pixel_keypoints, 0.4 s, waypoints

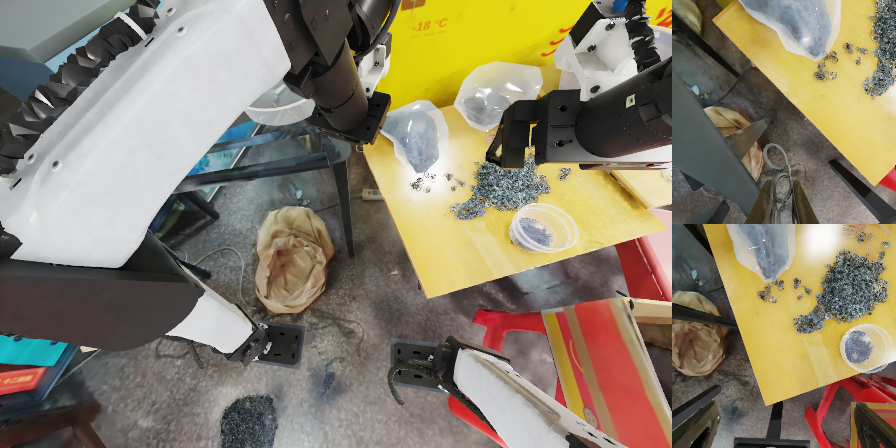R 250 -88 276, 13 -3 99, 99 4 -13, 93. L 44 -150 377, 33 5 94, 86 39 -32, 14. Camera 548, -11 -44 -89

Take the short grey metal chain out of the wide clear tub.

L529322508550361508535356499
